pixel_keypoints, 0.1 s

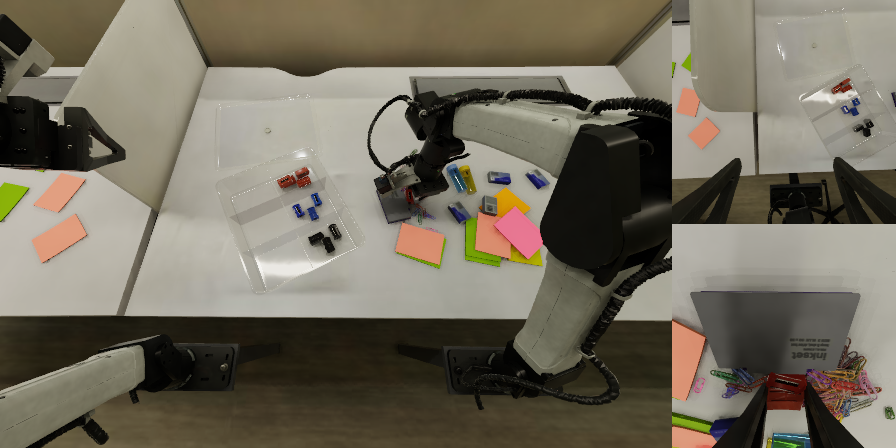R 197 -77 620, 0 43 90, -26 -87 42, 36. L -339 -95 328, 3 -5 100, 100 3 -3, 94. Camera 554, -1 -41 -91

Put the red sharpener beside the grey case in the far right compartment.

R606397413588455442581432429 L116342499287394499204391499
